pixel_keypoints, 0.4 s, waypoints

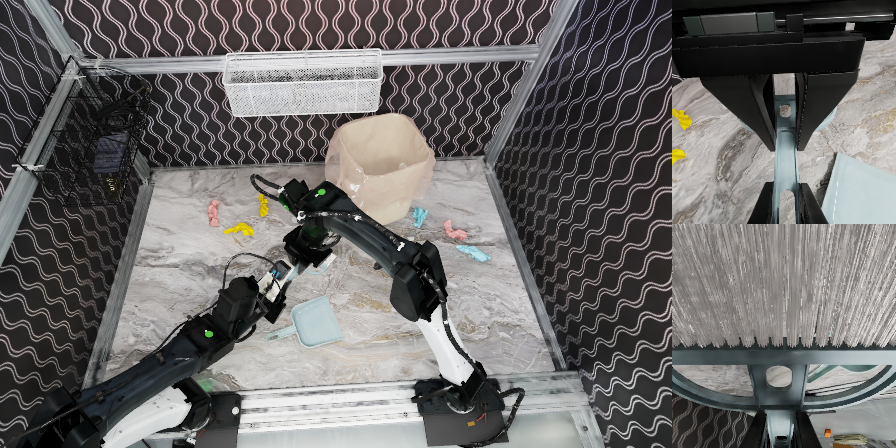R -92 105 924, -34 67 66, 78 59 -21, 17. L -123 137 898, 46 -35 81, 77 61 -18, 16. Camera 974, 0 -55 -83

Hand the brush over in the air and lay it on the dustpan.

R477517498452552502472577496 L416627500453593501444580499
